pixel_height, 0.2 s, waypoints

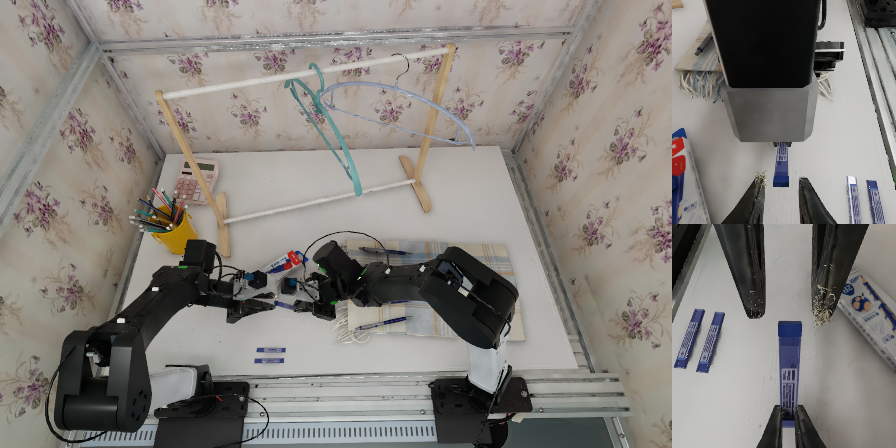R -110 873 326, -75 66 -8, -9 2 100, 10. L -170 820 321, 81 58 8, 10 0 -100, 24. Camera 923, -2 84 54, 100 2 0

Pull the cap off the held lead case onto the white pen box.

R299307049500500500490 L271302098500500500501
